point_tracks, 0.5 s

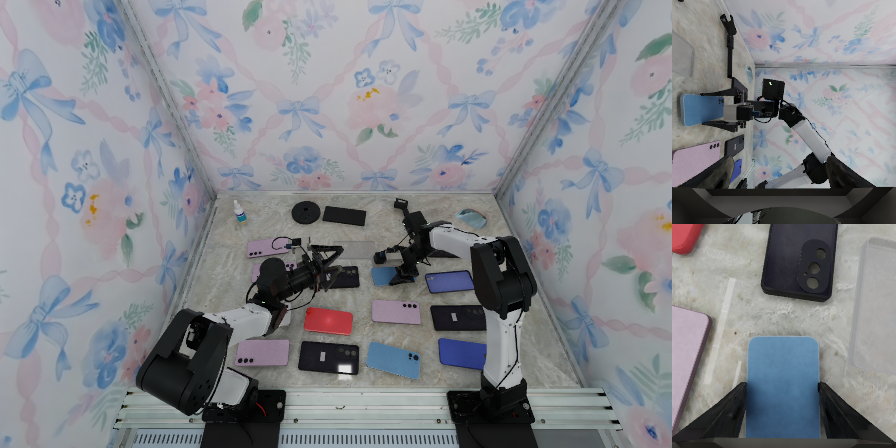R 174 161 981, -51 58 64, -18 -80 58, 69. L 7 95 789, 87 -39 31, 0 -63 -78, 92. Camera 885, 0 -63 -78
0: (414.0, 254.5, 0.905)
1: (393.2, 285.8, 0.956)
2: (385.6, 261.5, 1.007)
10: (297.1, 280.4, 0.752)
11: (338.7, 248.1, 0.746)
12: (338.5, 270.8, 0.833)

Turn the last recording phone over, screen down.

0: (414.3, 256.2, 0.904)
1: (392.1, 282.7, 0.963)
2: (388.0, 269.6, 0.993)
